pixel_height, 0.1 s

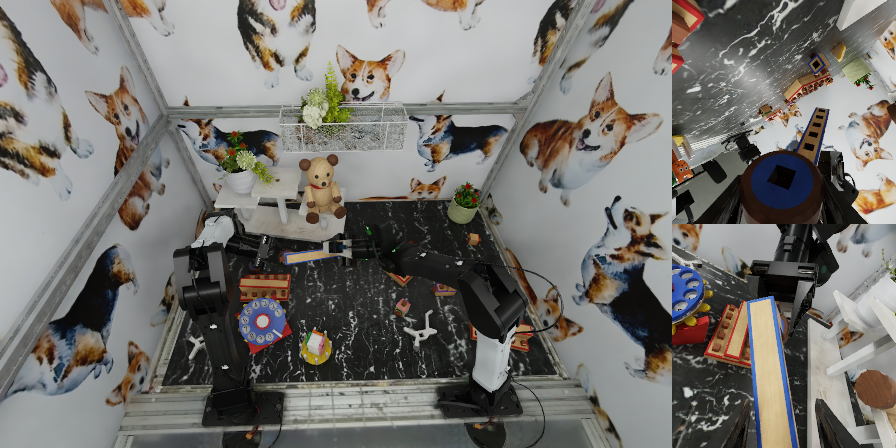R -35 700 500, -93 33 19, -2 -53 85, 48. L -162 739 506, 89 46 3, 25 -53 81, 51. Camera 884, 0 76 65, 100 0 0

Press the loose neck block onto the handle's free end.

R332248193463520505501 L285257142500500500459
